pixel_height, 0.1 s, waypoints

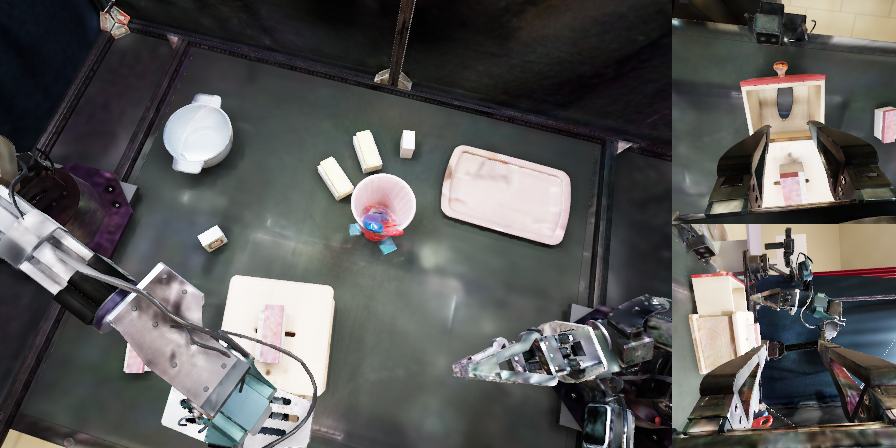R 146 497 3, -97 1 -24, -1 -100 0, 58. L -99 578 -54, -2 97 -24, -99 1 13, 40. Camera 723, 0 94 33, 100 0 0

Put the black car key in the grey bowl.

R469371225500499499499 L256421142500500500501
